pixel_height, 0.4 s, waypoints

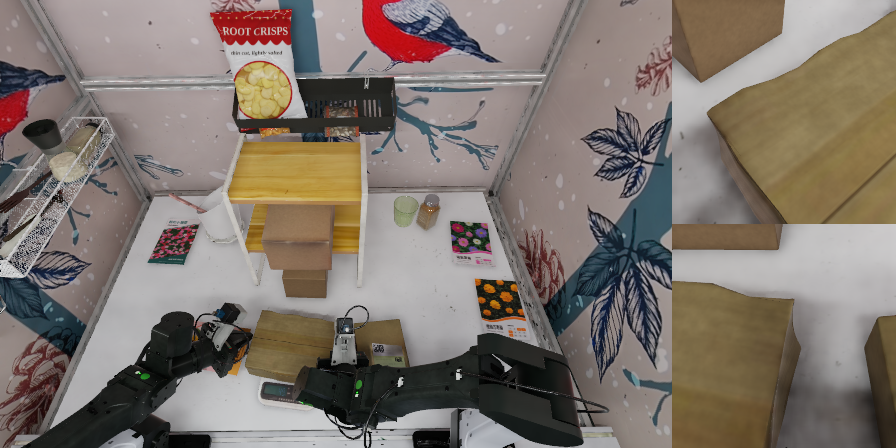R -6 796 311, -14 62 77, 99 13 8, 0. L -206 786 340, 64 54 55, 68 -6 -73, 0. Camera 876, -1 76 65, 100 1 0

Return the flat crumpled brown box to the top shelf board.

R327349105496495509500 L247343105490510498500
